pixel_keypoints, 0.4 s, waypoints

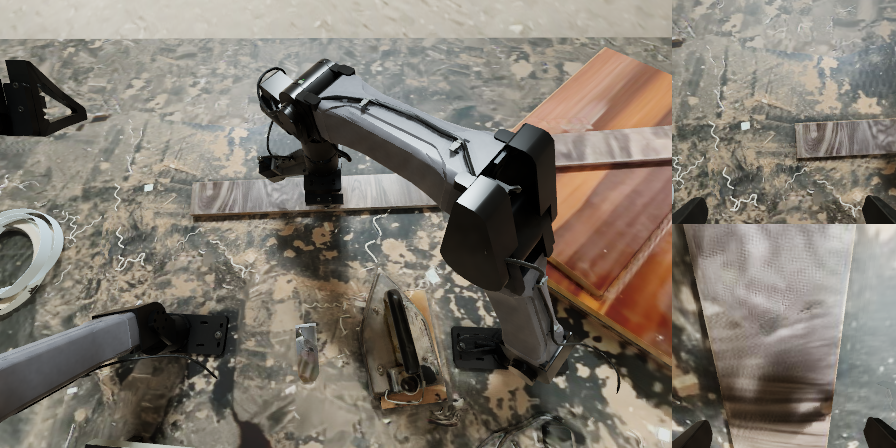R -22 -84 565, 2 28 96, -2 -96 28, 92. L -354 -132 322, 5 -21 98, 100 1 -5, 92. Camera 566, -3 -29 -96

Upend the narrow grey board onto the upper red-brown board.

R488417599493491579492423578
